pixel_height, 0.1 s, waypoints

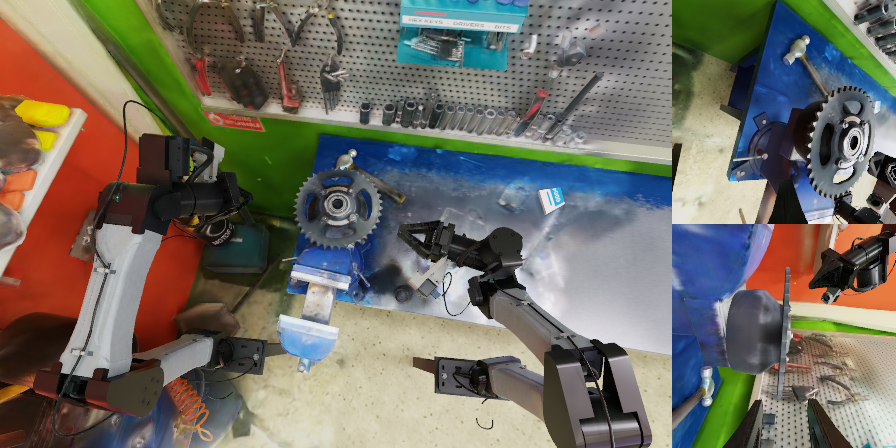R 115 678 222, -94 2 35, -4 -100 -7, 34. L -202 615 278, 48 79 37, 82 -55 12, 0. Camera 890, -4 94 33, 100 4 0

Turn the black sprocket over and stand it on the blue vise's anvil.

R404240215492489503501 L248197274500500501500
